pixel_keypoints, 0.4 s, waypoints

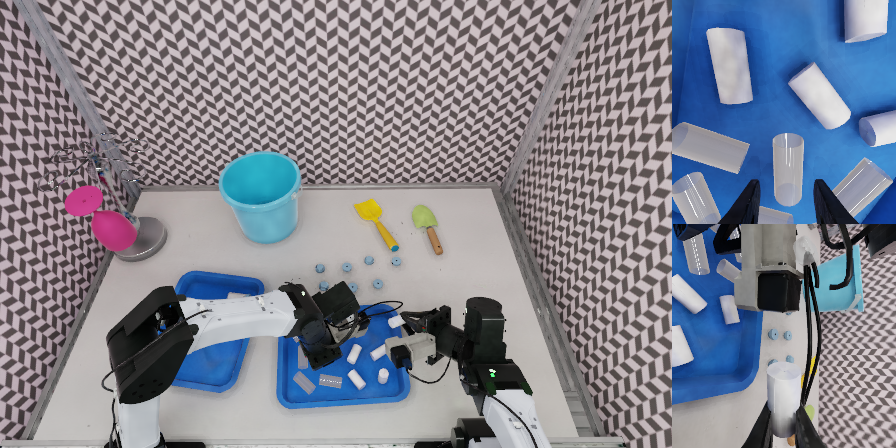R 145 196 804, -62 -19 76, -10 -94 -32, 16. L -24 287 864, 16 58 80, 41 70 -59, 39. Camera 881, -1 -64 -77

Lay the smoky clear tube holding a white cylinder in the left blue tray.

R619678500570650499569632501 L477671514493714515483684510
